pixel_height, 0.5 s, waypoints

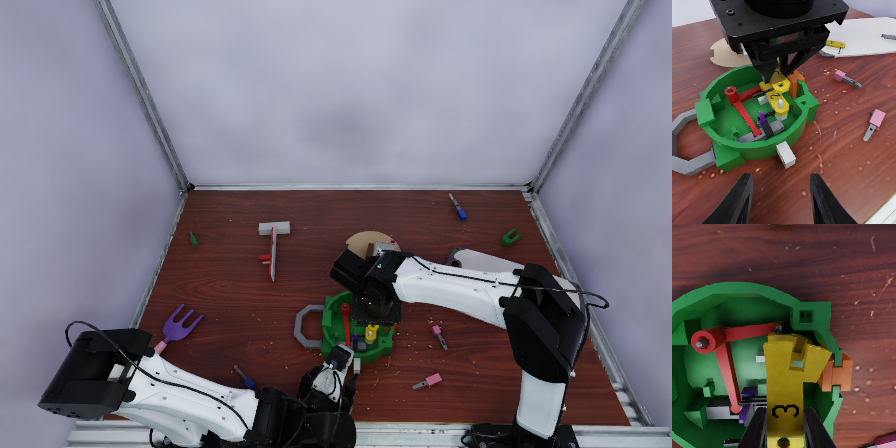R 71 778 399, 1 97 23, 100 1 -8, 23. L 3 760 266, 46 47 75, 85 1 -52, 43. Camera 862, -1 75 66, 100 2 0

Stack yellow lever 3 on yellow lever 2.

R372321070503501499477 L343371106503498497501
